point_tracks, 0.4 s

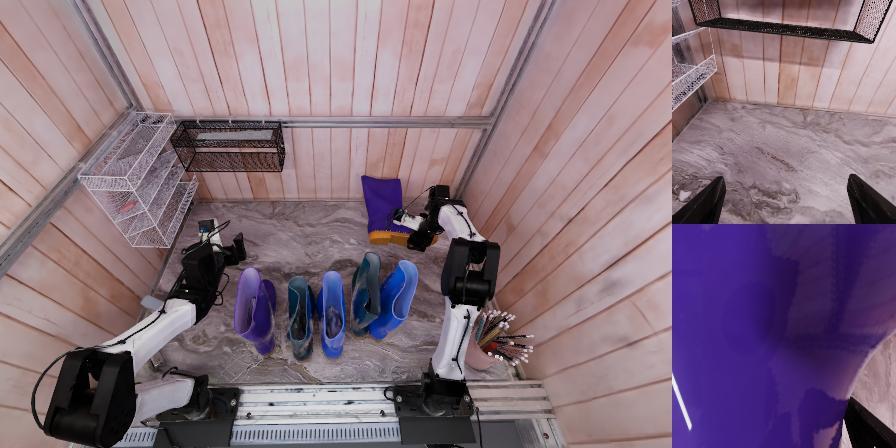R 278 48 1010, -20 37 91, 48 -78 41, 75. L -329 43 853, -5 -57 82, 99 -11 -1, 87. Camera 900, 0 -64 -77
0: (431.5, 225.3, 0.900)
1: (409.5, 248.5, 0.990)
2: (419.3, 227.0, 1.029)
10: (214.0, 266.2, 0.755)
11: (243.6, 236.6, 0.853)
12: (208.2, 240.4, 0.854)

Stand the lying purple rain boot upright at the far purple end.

0: (429.8, 221.0, 0.875)
1: (405.0, 235.1, 0.976)
2: (409.5, 220.9, 0.994)
10: (219.6, 253.3, 0.723)
11: (253.1, 227.2, 0.822)
12: (217.6, 230.3, 0.831)
